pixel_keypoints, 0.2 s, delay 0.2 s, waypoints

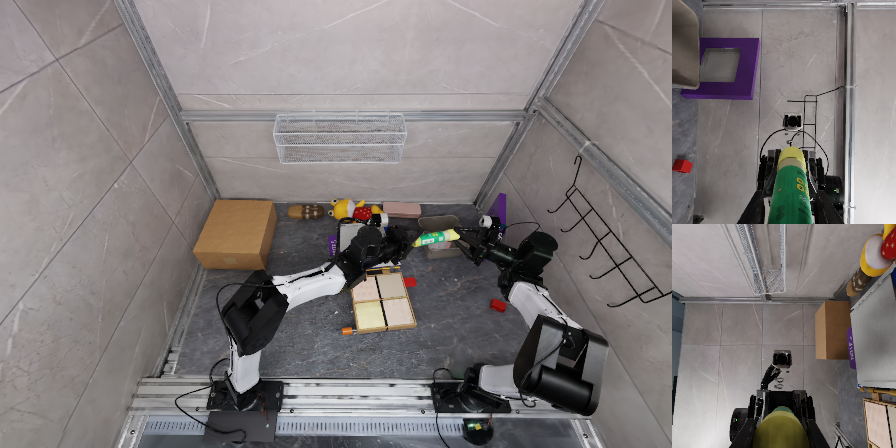R 337 28 761, -82 -43 37, 0 64 77, 29. L 227 31 760, 88 -33 33, 4 -66 -75, 29. Camera 892, 0 -65 -76

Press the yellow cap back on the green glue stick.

R665546499621512514618519485 L550539500586512515585519486
